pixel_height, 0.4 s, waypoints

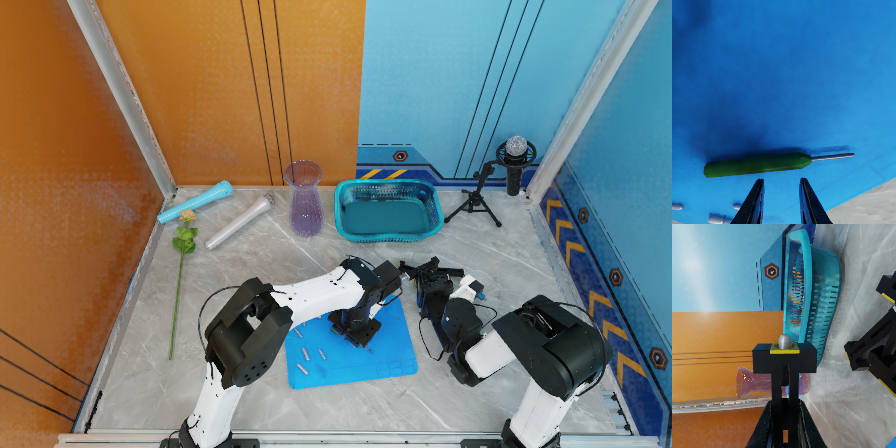R 210 790 502, -22 10 97, 4 99 -9, 16. L 42 865 369, -3 100 -4, 78 0 -63, 26. Camera 900, 0 77 64, 100 -1 0

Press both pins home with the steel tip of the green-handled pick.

R422273109500500500484 L354335045499617496501
